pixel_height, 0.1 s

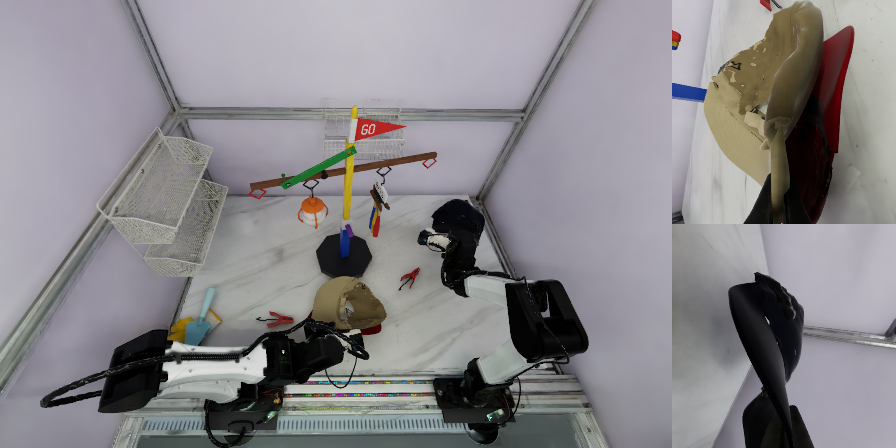R 408 738 569, 37 30 88, 9 -95 28, 4. L -3 789 280, 38 60 70, 19 69 -69, 6. Camera 885, 1 77 64, 100 -1 0

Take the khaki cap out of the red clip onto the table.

R457234147500500500496 L331330092496503504494
